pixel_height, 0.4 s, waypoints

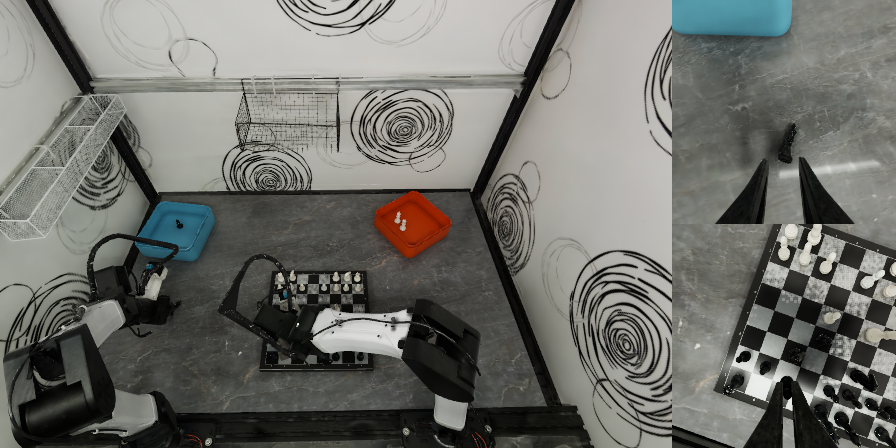R -94 824 328, -16 90 40, 94 1 35, 8. L -454 848 418, 4 86 50, 100 1 -9, 31. Camera 896, 0 77 64, 100 0 0

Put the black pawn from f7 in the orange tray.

R311316117500507499496 L162302071480505501493
